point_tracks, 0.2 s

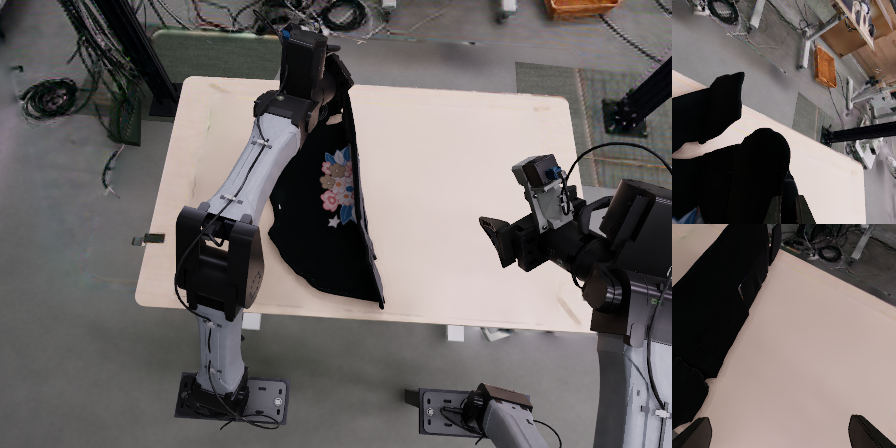R 255 -20 605, -33 -43 84, 87 -47 11, 80. L 5 -291 797, 36 -52 77, 74 -35 -58, 9. Camera 880, 1 -34 -94
0: (575.9, 249.1, 0.504)
1: (480.3, 226.3, 0.600)
2: (536.7, 194.4, 0.611)
10: (313.8, 91.1, 0.705)
11: (344.3, 70.2, 0.789)
12: (333.2, 78.6, 0.806)

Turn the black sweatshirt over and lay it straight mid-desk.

0: (613.4, 251.3, 0.486)
1: (505.0, 230.1, 0.578)
2: (563.5, 194.0, 0.593)
10: (309.5, 88.3, 0.706)
11: (346.4, 74.5, 0.791)
12: (338.3, 78.6, 0.803)
